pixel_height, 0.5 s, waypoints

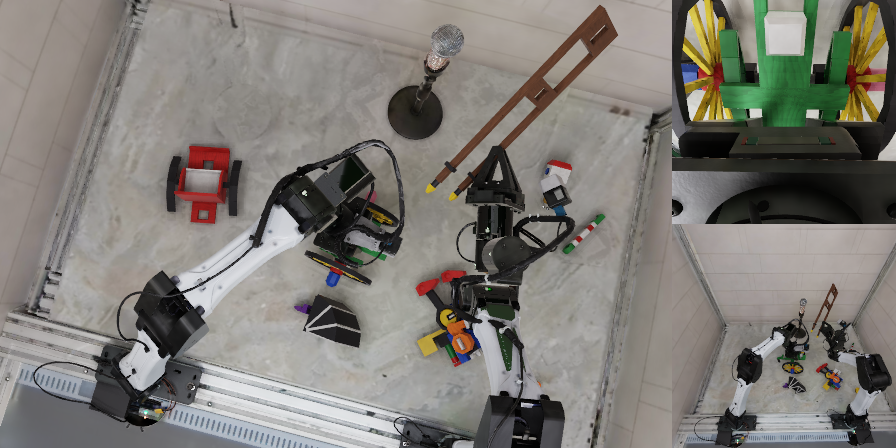R 269 890 234, 7 -5 100, -60 -80 0, 10. L 45 1015 107, 44 87 -22, 42 2 91, 36. Camera 1139, 0 99 13, 100 0 0

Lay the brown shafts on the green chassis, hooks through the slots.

R498155249500500500490 L365240133498502494487
